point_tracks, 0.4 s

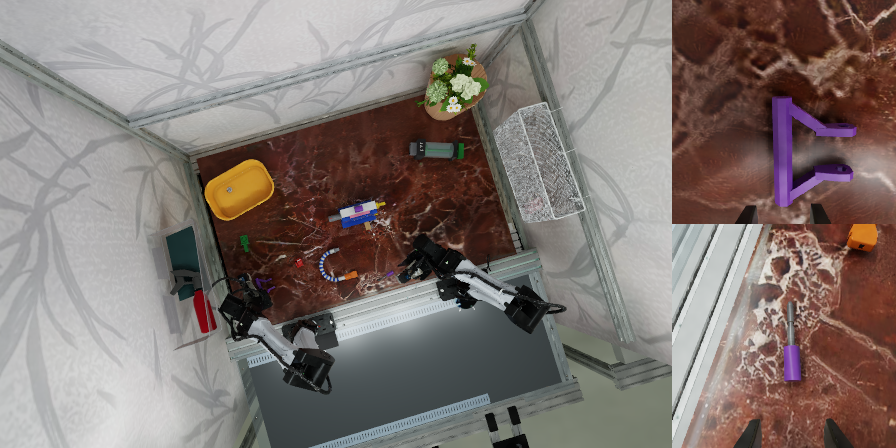R 250 169 1313, -57 33 75, -51 -86 -1, 34. L -284 259 1302, -8 -19 98, 91 -40 -1, 27. Camera 1378, 0 -5 -100
0: (427.9, 261.2, 1.222)
1: (406.9, 275.6, 1.313)
2: (399.5, 263.1, 1.313)
10: (253.9, 308.0, 1.185)
11: (264.7, 291.6, 1.302)
12: (253.1, 296.7, 1.302)

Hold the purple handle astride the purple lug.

0: (427.9, 261.3, 1.222)
1: (407.0, 275.7, 1.313)
2: (399.5, 263.0, 1.312)
10: (254.6, 305.1, 1.208)
11: (265.3, 289.0, 1.325)
12: (253.7, 294.3, 1.326)
